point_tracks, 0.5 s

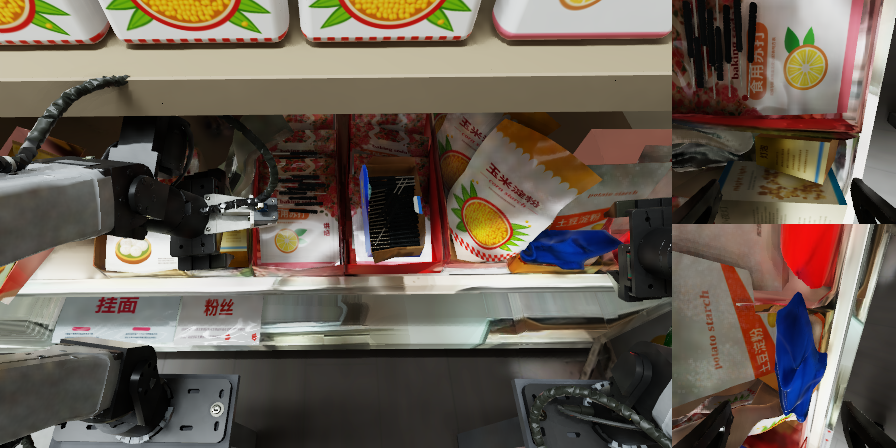R 375 27 523, 9 -5 99, 8 100 5, 77. L -167 3 588, 23 14 96, 6 99 -16, 92. Camera 595, -1 -53 -85
0: (687.4, 256.1, 0.403)
1: (613.5, 208.0, 0.520)
2: (616.8, 279.8, 0.525)
10: (176.2, 212.6, 0.473)
11: (226.4, 263.0, 0.579)
12: (225.0, 190.2, 0.597)

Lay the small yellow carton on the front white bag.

0: (659.6, 244.7, 0.447)
1: (587.5, 214.8, 0.571)
2: (594.2, 282.3, 0.562)
10: (197.6, 207.3, 0.516)
11: (231.9, 263.2, 0.616)
12: (235.2, 196.4, 0.645)
